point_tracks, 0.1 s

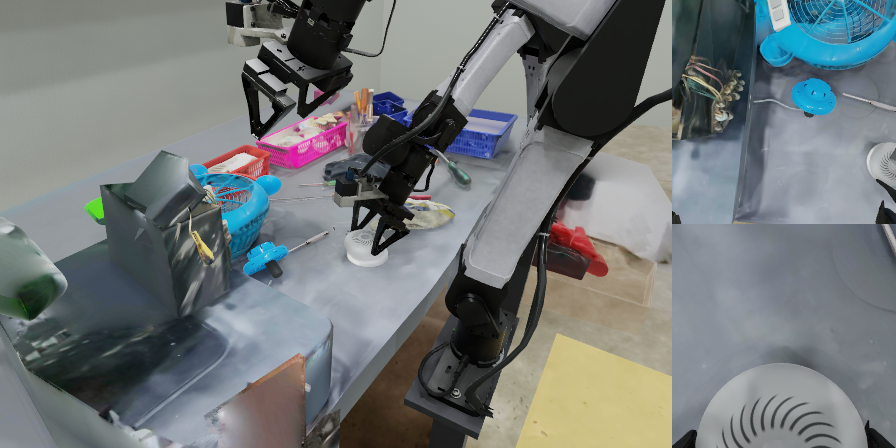R 57 28 828, -49 84 23, -41 -46 79, 75. L -65 -132 539, -42 62 66, 50 -45 74, 92. Camera 494, 0 -85 -52
0: (399.2, 184.0, 0.800)
1: (378.2, 251.3, 0.791)
2: (354.9, 226.9, 0.866)
10: (322.4, 28.3, 0.460)
11: (308.2, 106.0, 0.580)
12: (254.1, 130.5, 0.498)

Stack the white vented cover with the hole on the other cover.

0: (400.4, 190.2, 0.807)
1: (378.9, 255.5, 0.807)
2: (359.3, 233.7, 0.872)
10: (322.4, 28.2, 0.460)
11: (308.1, 105.9, 0.580)
12: (254.0, 130.4, 0.498)
